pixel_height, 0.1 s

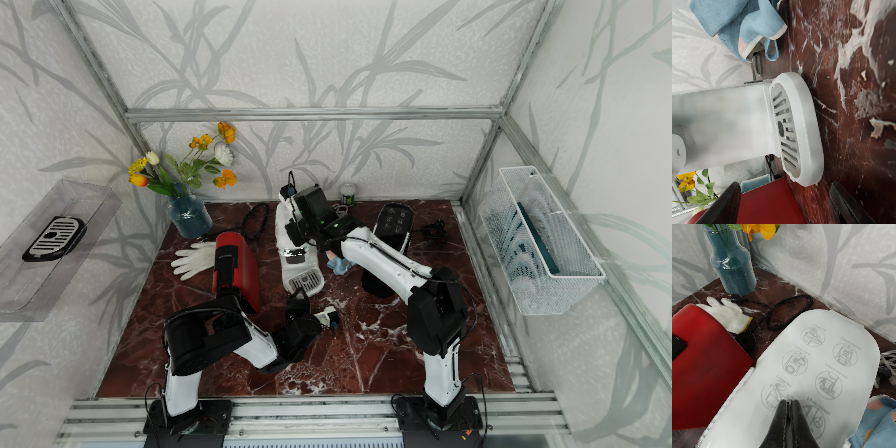R -120 651 542, -53 60 60, 75 0 66, 0. L -110 855 417, 1 33 95, -3 94 -33, 63. Camera 903, 0 77 64, 100 1 0

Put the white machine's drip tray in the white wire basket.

R294226244498500498500 L304297044500500499501
